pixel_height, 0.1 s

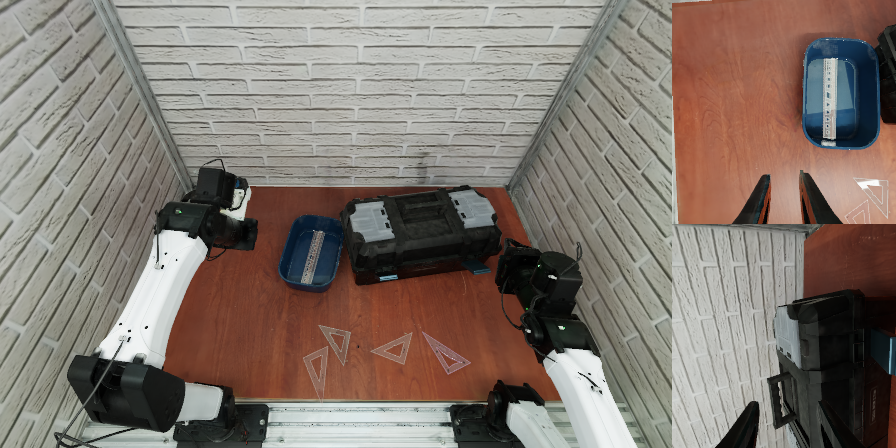R 386 630 423, 8 35 93, -4 94 -35, 40. L -209 616 454, 7 86 51, 99 -1 -13, 23. Camera 878, 0 78 62, 100 0 0

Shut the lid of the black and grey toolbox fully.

R507251247500500500499 L245236262500499500499
